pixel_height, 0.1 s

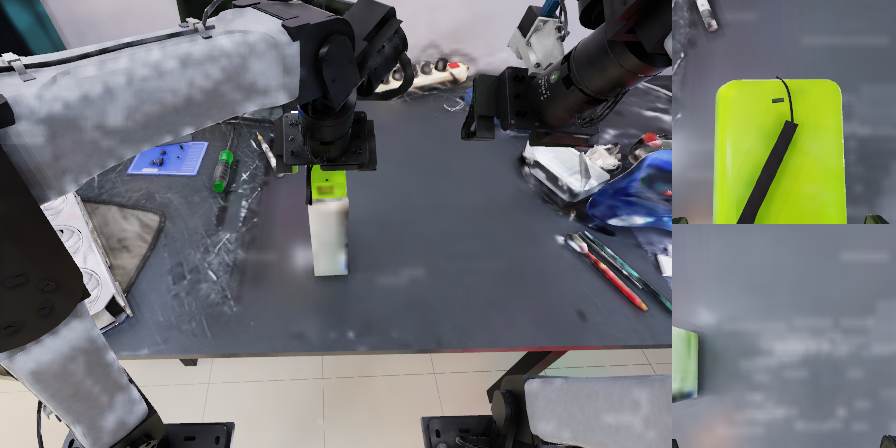R 211 282 384, -14 85 50, 99 13 5, 91. L -11 353 412, -2 86 50, 100 -1 5, 80. Camera 554, 1 77 64, 100 -1 0

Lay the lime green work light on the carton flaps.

R503135271500500500501 L326162211497500502501
